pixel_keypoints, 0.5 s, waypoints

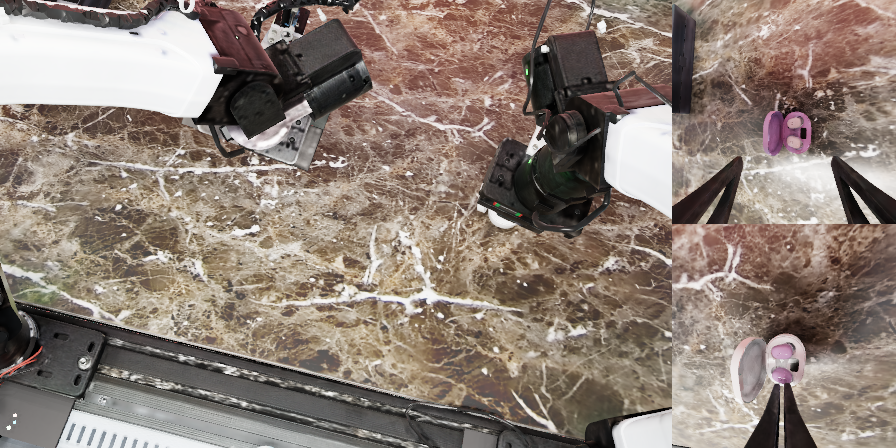R 188 -16 732, -11 23 97, 91 42 1, 3. L -89 -117 748, -12 -14 98, 93 33 16, 91. Camera 700, 0 -42 -91

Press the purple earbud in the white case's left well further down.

R716415485667461489682471488 L422340500470370500372314499
